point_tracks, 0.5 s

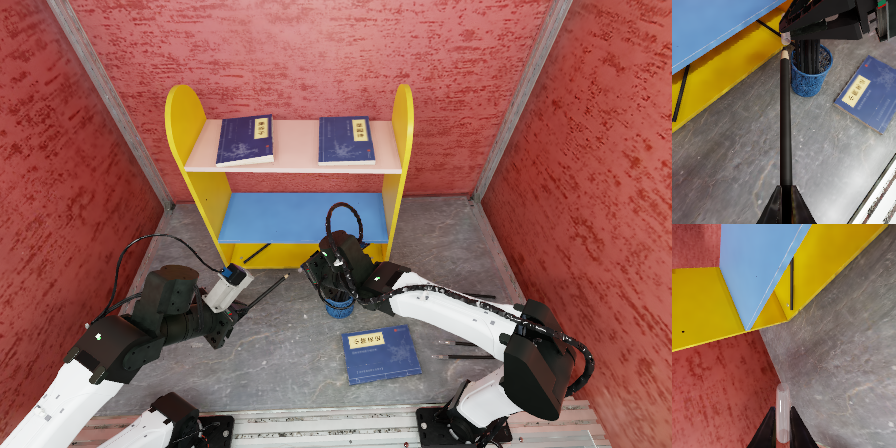R -70 101 750, -63 -3 77, 41 84 37, 10. L -192 177 657, 50 6 86, 73 51 -46, 7. Camera 855, 0 -66 -75
0: (338.8, 275.1, 0.657)
1: (303.4, 262.0, 0.744)
2: (308.9, 271.9, 0.755)
10: (190.9, 321.8, 0.554)
11: (246.9, 314.0, 0.651)
12: (239.1, 305.7, 0.664)

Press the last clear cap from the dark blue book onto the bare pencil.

0: (338.2, 271.6, 0.650)
1: (302.7, 259.0, 0.737)
2: (306.4, 265.7, 0.745)
10: (190.9, 321.7, 0.554)
11: (245.9, 312.9, 0.653)
12: (240.1, 306.7, 0.662)
